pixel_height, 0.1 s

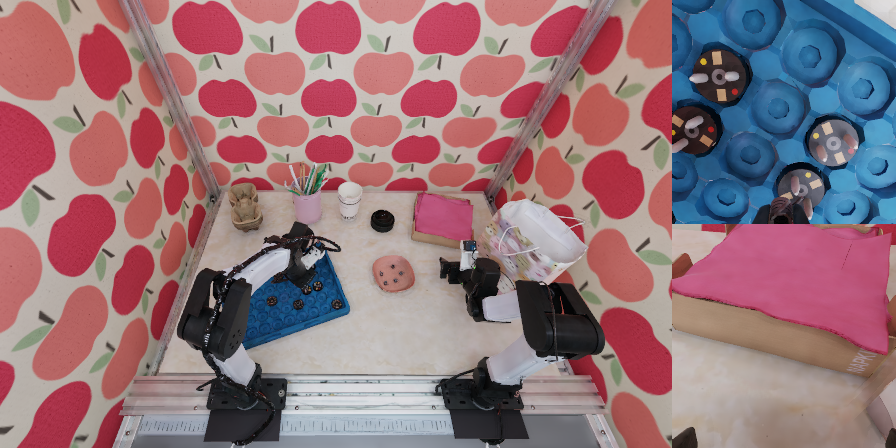R 405 816 510, 2 43 90, 100 -6 0, 93. L -99 820 433, 14 97 18, 77 1 -64, 11. Camera 875, 0 78 63, 100 0 0

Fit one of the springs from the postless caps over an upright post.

R457259059 L305281056500500499497
